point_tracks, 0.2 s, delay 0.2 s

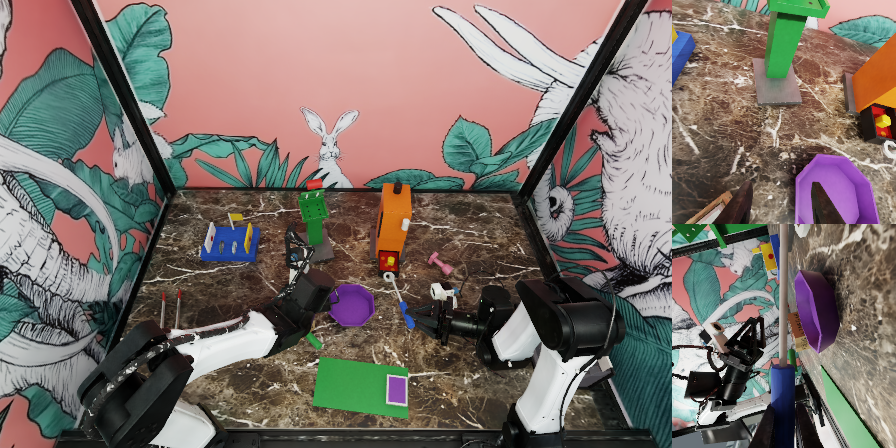R 173 211 870, -96 -12 24, 5 82 58, 15. L -56 142 879, 10 -24 97, 97 -18 -14, 42. Camera 887, 2 -64 -77
0: (464.9, 324.4, 0.841)
1: (411.2, 309.7, 0.860)
2: (410.2, 320.0, 0.881)
10: (302.7, 307.7, 0.763)
11: (324.8, 282.4, 0.874)
12: (299.3, 286.6, 0.883)

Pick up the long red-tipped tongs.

0: (464.9, 324.4, 0.841)
1: (411.0, 311.9, 0.865)
2: (410.4, 317.8, 0.876)
10: (276.1, 320.1, 0.753)
11: (300.9, 295.0, 0.867)
12: (273.2, 298.8, 0.873)
